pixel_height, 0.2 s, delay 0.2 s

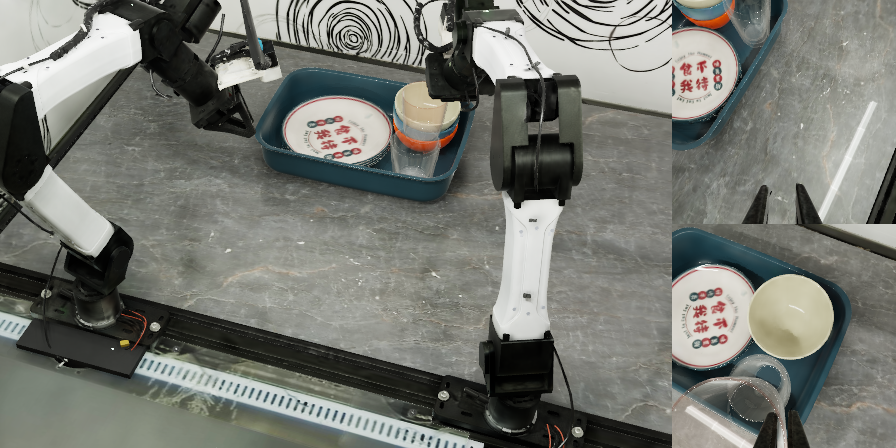R 176 890 1204, -15 82 55, 99 8 15, 6. L -130 869 1094, 59 80 11, 19 0 -98, 18. Camera 1089, 0 70 71, 100 0 0

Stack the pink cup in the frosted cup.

R443092195502503499495 L245125220500500500500
